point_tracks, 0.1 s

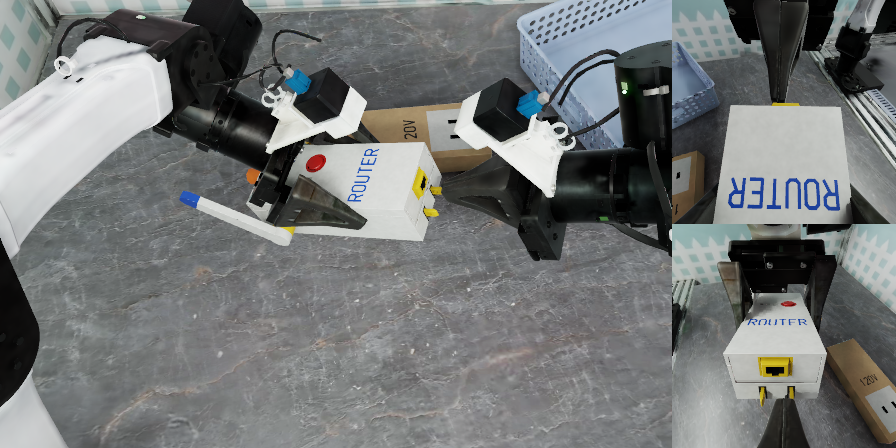R 108 -28 560, -81 0 59, 31 -85 42, 0. L 22 -38 592, 90 40 18, -29 85 -43, 72. Camera 713, -9 -47 -88
0: (602.8, 187.7, 0.489)
1: (456.2, 201.4, 0.556)
2: (461.4, 182.5, 0.564)
10: (240.4, 128.1, 0.570)
11: (345.6, 225.8, 0.572)
12: (373.2, 143.8, 0.612)

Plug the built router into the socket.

0: (586.8, 179.9, 0.494)
1: (444.3, 194.5, 0.562)
2: (449.8, 176.0, 0.570)
10: (240.4, 128.1, 0.570)
11: (352.0, 206.7, 0.581)
12: (367.4, 160.9, 0.603)
